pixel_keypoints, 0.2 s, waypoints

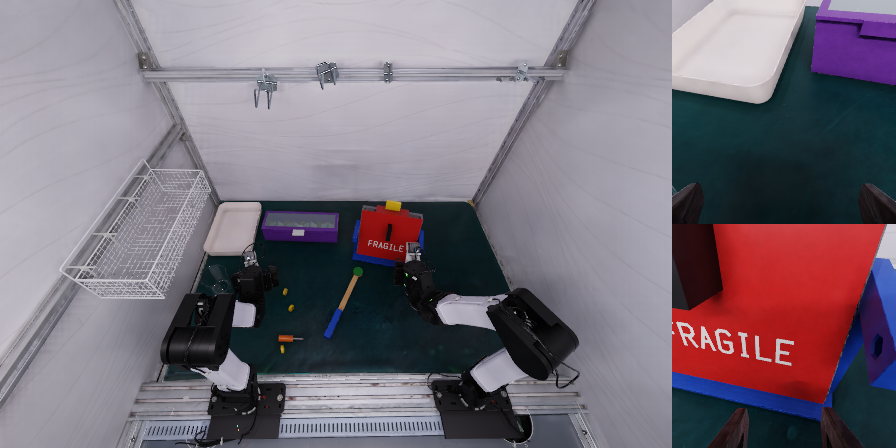R 235 126 922, 1 -43 90, 100 2 0, 45. L -281 167 949, -25 -33 91, 96 -16 21, 92. Camera 887, 0 -66 -75

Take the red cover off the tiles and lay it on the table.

R555568474546530471562533464
